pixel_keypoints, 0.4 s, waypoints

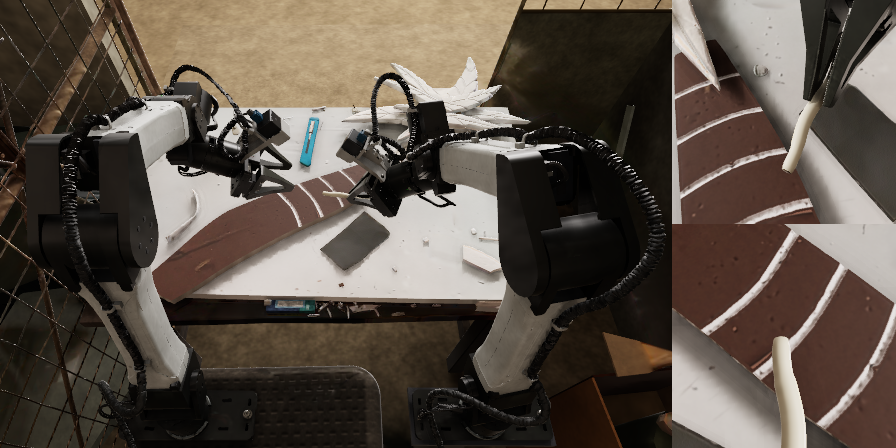R 34 -51 783, -72 19 66, 35 -72 59, 10. L -87 -85 750, 85 20 48, 12 82 -56, 46. Camera 705, -1 -55 -84

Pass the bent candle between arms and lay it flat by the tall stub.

R569416483509447481512432474 L383399500451448502449409498
